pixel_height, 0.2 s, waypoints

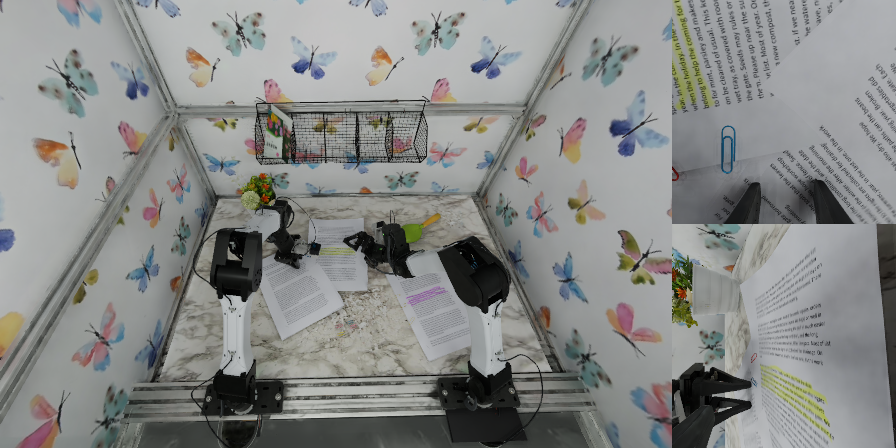R 66 819 564, -74 46 49, 51 86 -3, 95. L -132 848 527, 30 95 -5, -21 1 -98, 36. Camera 873, 0 77 63, 100 0 0

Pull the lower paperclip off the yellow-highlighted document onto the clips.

R354246062501500501499 L296265008498499505500
